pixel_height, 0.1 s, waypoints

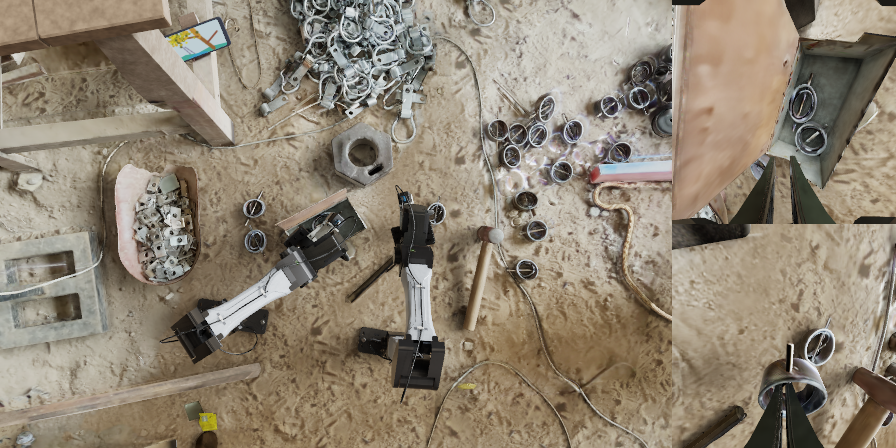R 214 1376 82, 20 92 35, 94 -28 20, 5. L -71 1313 55, -2 90 43, 69 32 -65, 16. Camera 1444, 0 100 6, 100 0 0

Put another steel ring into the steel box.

R395221118492445484495 L282250143499455462501
